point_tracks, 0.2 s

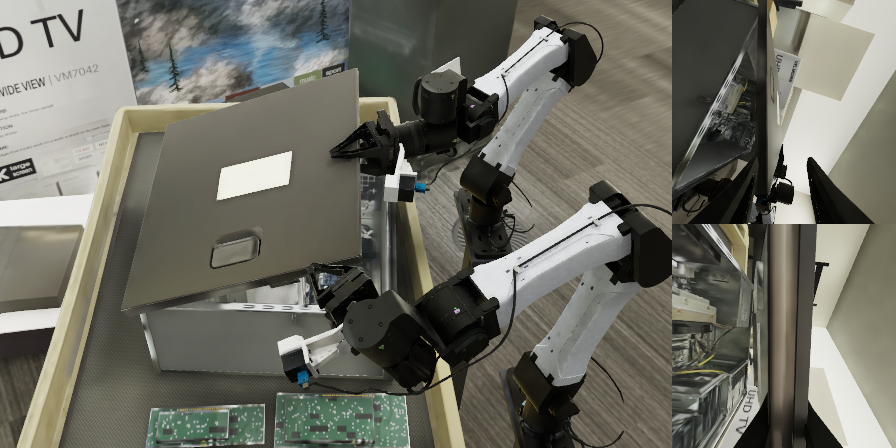R 3 -105 1159, -95 25 -20, -1 -66 -75, 18. L -19 78 969, -58 -44 68, -31 -66 -69, 51. Camera 1012, 0 -74 -68
0: (408.4, 140.5, 1.183)
1: (337.9, 166.3, 1.174)
2: (337.5, 148.6, 1.145)
10: (378.3, 332.6, 0.886)
11: (313.1, 266.4, 0.944)
12: (330.4, 299.1, 0.993)

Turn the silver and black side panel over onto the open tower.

0: (410.7, 131.0, 1.173)
1: (338.8, 145.9, 1.149)
2: (339.7, 135.7, 1.135)
10: (374.7, 331.5, 0.911)
11: (307.1, 270.6, 0.967)
12: (326.4, 301.4, 1.017)
